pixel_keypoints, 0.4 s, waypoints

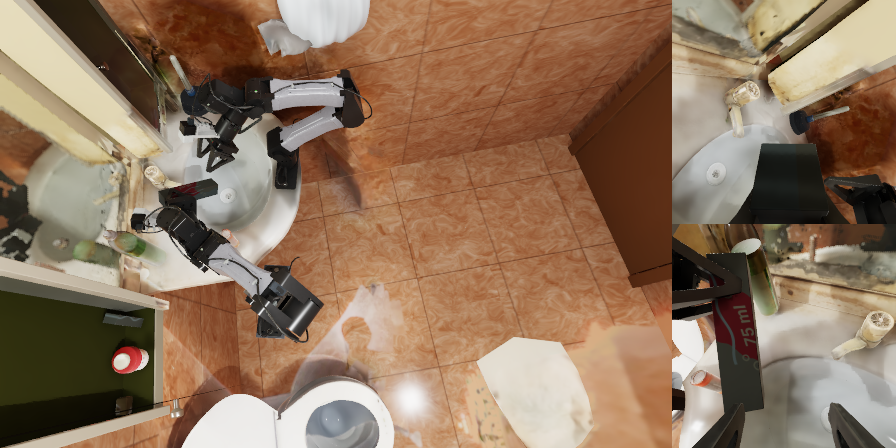R -360 -174 985, -63 71 33, -57 -70 43, 60. L -427 -69 936, -55 -61 57, 24 -77 -60, 28. Camera 1058, 0 -35 -94

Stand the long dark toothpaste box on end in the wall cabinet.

R398326473380381518380347515 L354525459339482480338499464
